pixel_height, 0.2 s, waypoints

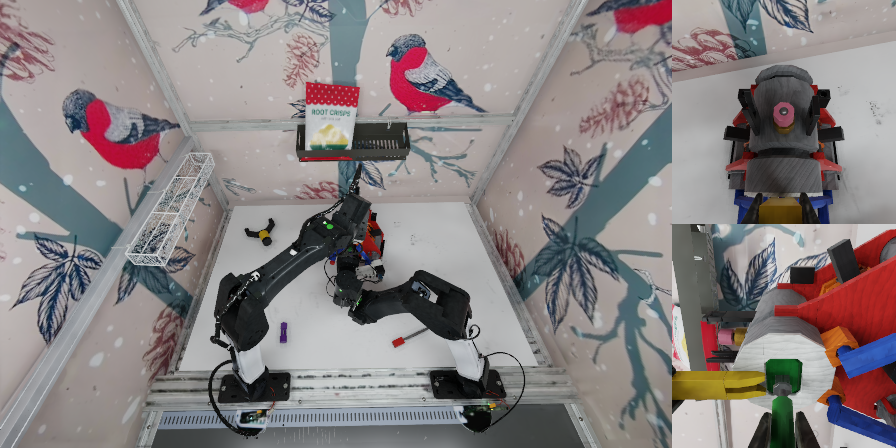R 33 718 497, 16 0 99, 0 100 0, 13. L 38 627 534, 17 64 75, 97 0 -23, 19. Camera 897, -2 77 64, 100 2 0

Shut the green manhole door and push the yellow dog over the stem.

R350248178500500500487 L353223265500500500487
